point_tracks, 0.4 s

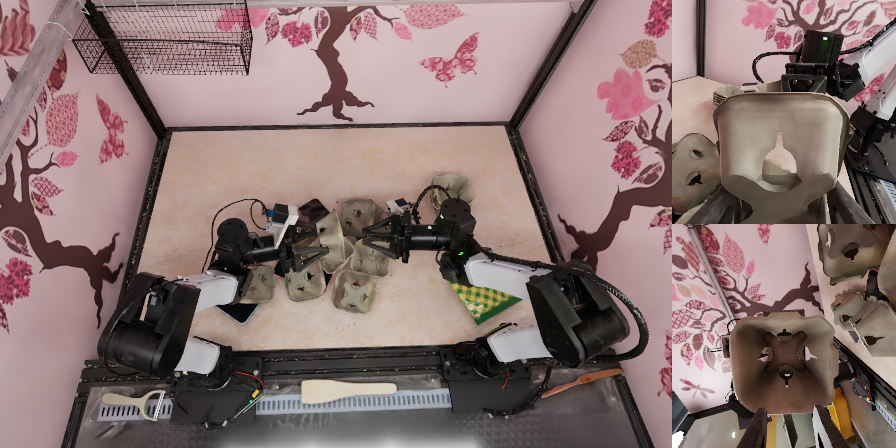R 71 28 813, -100 -1 9, 5 71 70, 29. L -36 35 815, 98 -16 12, 19 70 -69, 58. Camera 917, 0 -49 -87
0: (424.1, 237.5, 0.802)
1: (368.5, 228.7, 0.796)
2: (368.3, 244.1, 0.831)
10: (264.8, 249.0, 0.801)
11: (322.7, 253.7, 0.789)
12: (316.8, 227.5, 0.842)

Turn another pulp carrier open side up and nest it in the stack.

0: (410.4, 237.8, 0.800)
1: (354.6, 229.0, 0.792)
2: (354.7, 243.9, 0.826)
10: (264.9, 248.3, 0.801)
11: (322.6, 252.2, 0.789)
12: (317.1, 227.3, 0.840)
